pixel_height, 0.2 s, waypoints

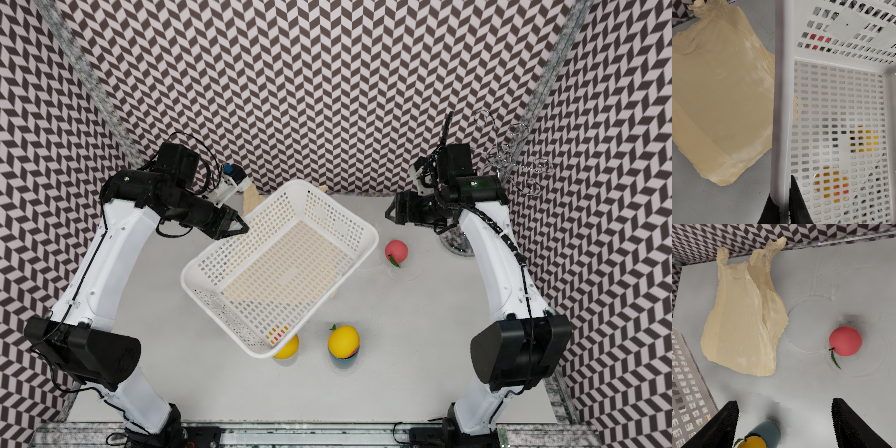R 146 611 521, -43 77 46, 90 39 18, 69. L -207 592 473, 56 78 28, 71 -27 -65, 5. Camera 892, -1 78 63, 100 1 0

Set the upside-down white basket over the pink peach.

R393215307511471499499 L242228300500500500495
